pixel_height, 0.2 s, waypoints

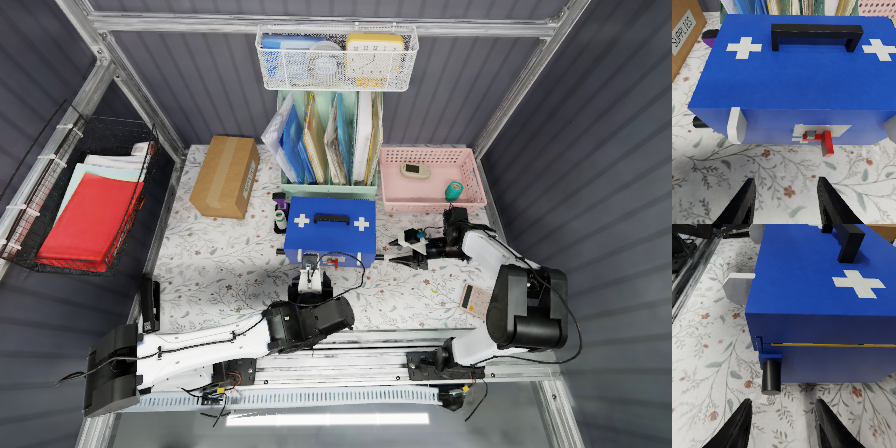R 174 744 295, -89 45 9, 8 -3 100, 44. L -45 694 210, 4 57 82, 100 -1 -4, 46. Camera 850, 1 89 46, 100 -1 0

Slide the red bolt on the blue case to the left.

R395253125494499505501 L315277154499500501501
